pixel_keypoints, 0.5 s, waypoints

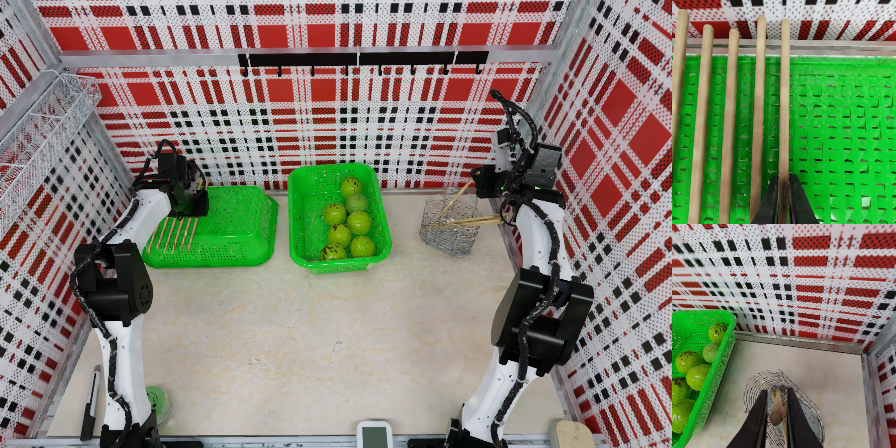R 334 -121 904, -26 -37 89, 96 -7 26, 12. L -382 -44 1065, -1 10 100, 100 -2 1, 6. Camera 903, -1 -64 -77

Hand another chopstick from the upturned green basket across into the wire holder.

R670448509627427504645427511 L347466502367475501361476501
